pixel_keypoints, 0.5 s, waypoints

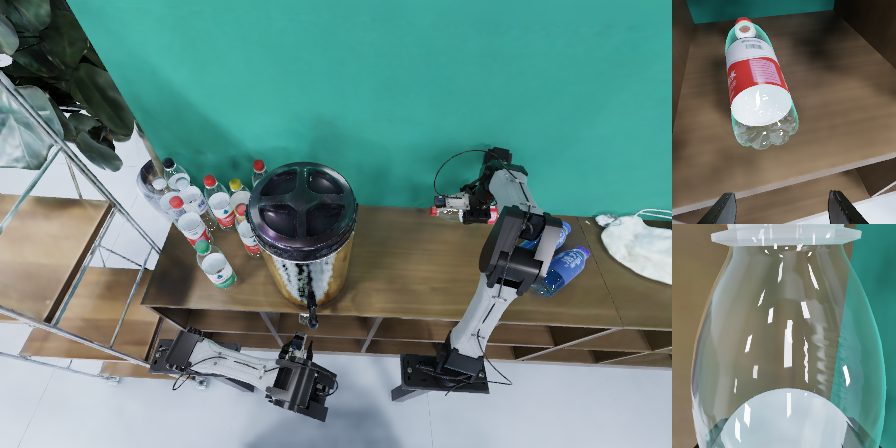R 392 -34 960, 3 32 95, 5 -95 32, 60. L -107 387 1041, 25 -51 83, 96 24 -14, 52. Camera 1155, 2 -54 -84

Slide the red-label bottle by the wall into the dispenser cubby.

R645459500630500502628467499 L449727476476686478453672481
